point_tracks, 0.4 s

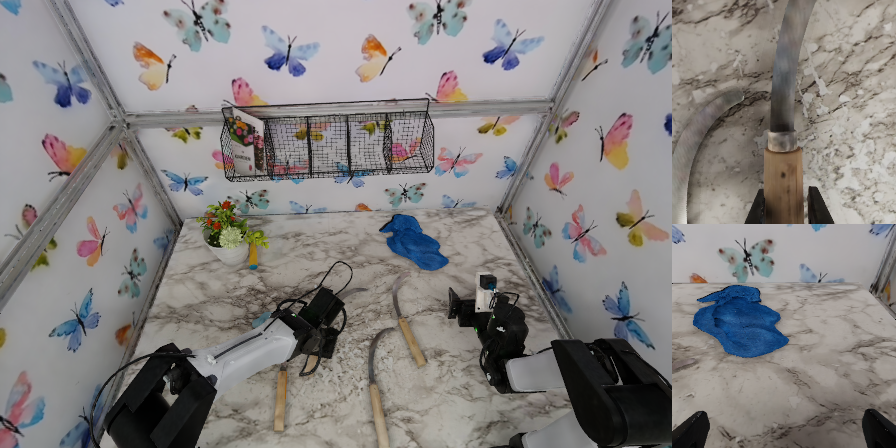R 349 176 844, -1 -51 86, 100 -3 -1, 93. L -39 288 807, 13 37 92, 96 20 -21, 22. Camera 831, -1 -68 -73
0: (488.3, 327.6, 0.740)
1: (447.7, 292.1, 0.844)
2: (491.1, 290.9, 0.843)
10: (310.7, 337.0, 0.696)
11: (328.4, 341.5, 0.802)
12: (312.4, 336.9, 0.811)

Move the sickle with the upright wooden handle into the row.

10: (325.2, 325.4, 0.713)
11: (334.6, 328.0, 0.826)
12: (319.3, 328.4, 0.825)
